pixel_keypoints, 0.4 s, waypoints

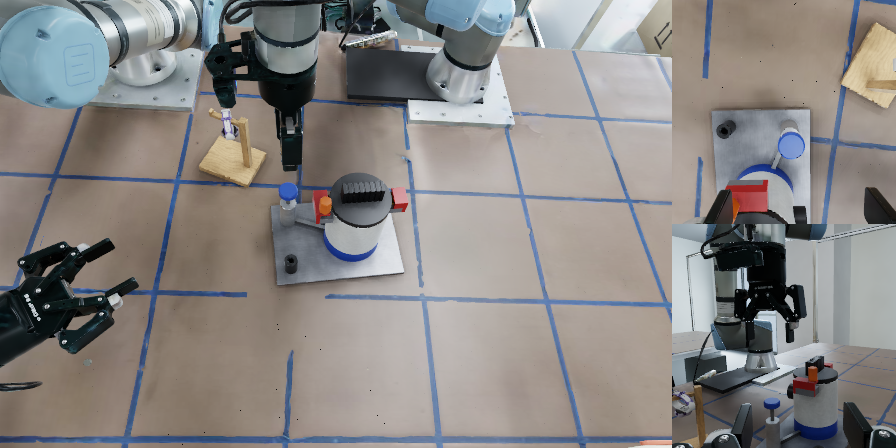R -279 52 604, 79 -50 37, 61 71 -34, 64. L -74 -121 719, -9 49 87, -13 -87 48, 89. Camera 811, 9 -49 -87

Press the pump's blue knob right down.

done
